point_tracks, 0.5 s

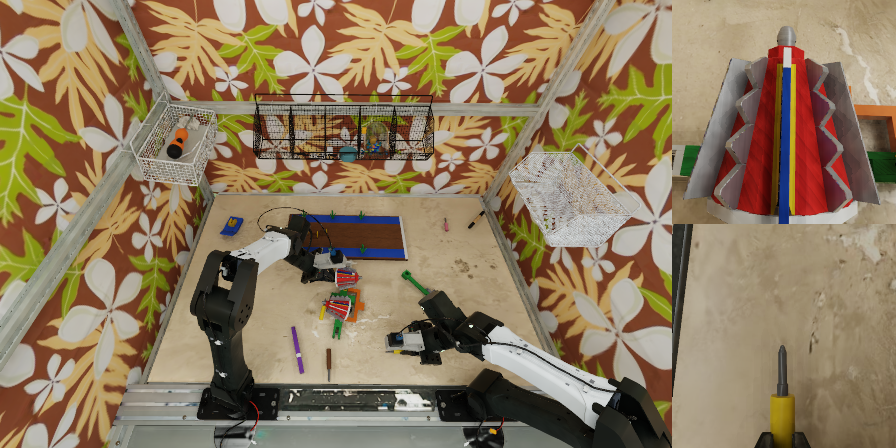R 184 341 781, -53 52 66, -6 -81 59, 10. L -12 165 892, 71 52 47, -14 76 -63, 13. Camera 874, 1 -63 -78
0: (438.2, 338.6, 0.701)
1: (405.2, 356.2, 0.772)
2: (402.9, 344.4, 0.789)
10: (302.3, 259.4, 0.835)
11: (331.2, 282.2, 0.881)
12: (332.7, 272.8, 0.902)

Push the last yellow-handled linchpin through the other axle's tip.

0: (433.6, 333.1, 0.677)
1: (397.8, 343.5, 0.759)
2: (399.1, 336.2, 0.771)
10: (304.1, 262.0, 0.838)
11: (332.4, 283.3, 0.890)
12: (333.5, 277.5, 0.902)
